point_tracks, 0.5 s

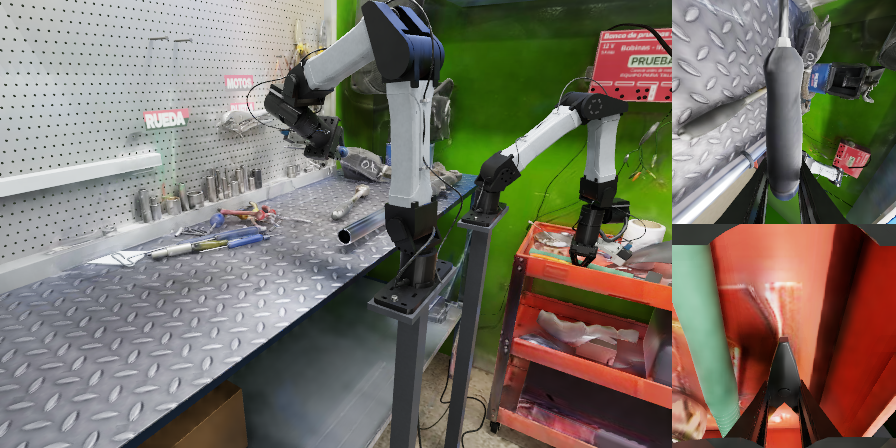R 730 132 1182, 0 94 35, -56 29 -78, 29. L 7 -178 970, 47 25 84, 29 -95 13, 28. Camera 352, 0 -93 -36
0: (587.8, 230.8, 1.140)
1: (579.3, 265.0, 1.201)
2: (578.1, 271.1, 1.163)
10: (313.2, 129.8, 0.868)
11: (341.4, 142.9, 0.973)
12: (335.8, 161.1, 0.967)

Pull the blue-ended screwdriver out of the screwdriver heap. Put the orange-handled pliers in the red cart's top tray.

0: (583.5, 238.1, 1.153)
1: (574.4, 272.5, 1.209)
2: (573.4, 276.5, 1.184)
10: (313.2, 129.7, 0.868)
11: (340.5, 145.9, 0.972)
12: (336.8, 157.9, 0.968)
